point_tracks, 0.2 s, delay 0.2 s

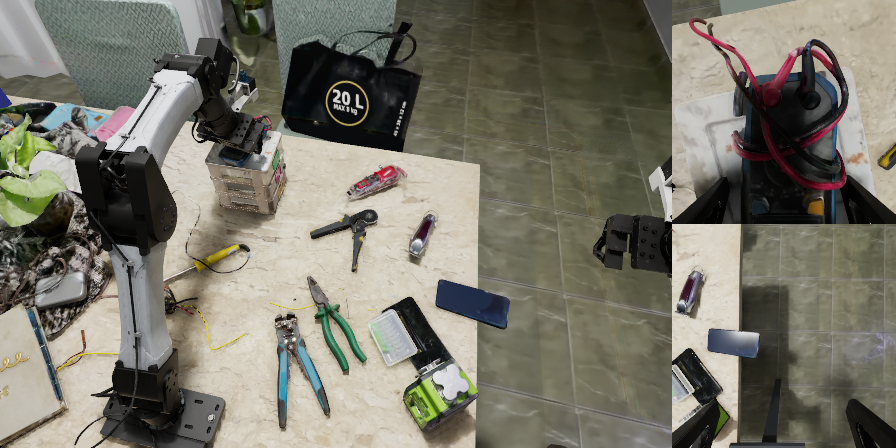R 412 43 560, 8 18 98, 98 17 -11, 95. L -205 -172 885, 14 28 95, 92 31 -23, 83. Camera 778, 0 -60 -80
0: (708.0, 244.5, 0.443)
1: (593.0, 248.2, 0.567)
2: (681.8, 263.3, 0.554)
10: (217.8, 114.6, 0.771)
11: (262.1, 150.7, 0.873)
12: (220.5, 138.2, 0.897)

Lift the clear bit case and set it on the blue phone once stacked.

0: (707.9, 244.5, 0.442)
1: (593.0, 248.3, 0.567)
2: (681.7, 263.3, 0.554)
10: (212.6, 100.2, 0.725)
11: (260.1, 140.5, 0.827)
12: (216.0, 128.1, 0.851)
